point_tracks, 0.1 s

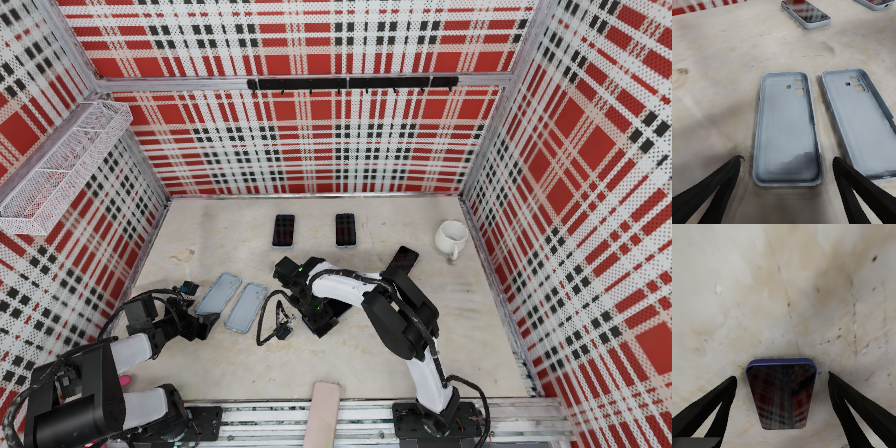R -62 268 892, -2 62 78, -65 -61 46, 94. L -382 246 909, 33 -13 93, 90 33 -28, 96. Camera 881, 0 -64 -77
0: (312.2, 300.7, 0.798)
1: (326.6, 334.3, 0.866)
2: (301.9, 304.3, 0.919)
10: (168.6, 327.8, 0.797)
11: (219.2, 317.9, 0.893)
12: (187.7, 301.6, 0.925)

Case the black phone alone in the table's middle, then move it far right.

0: (312.1, 302.7, 0.809)
1: (327.0, 336.2, 0.875)
2: (302.4, 306.5, 0.930)
10: (170.6, 330.4, 0.803)
11: (220.3, 320.7, 0.901)
12: (188.3, 305.3, 0.932)
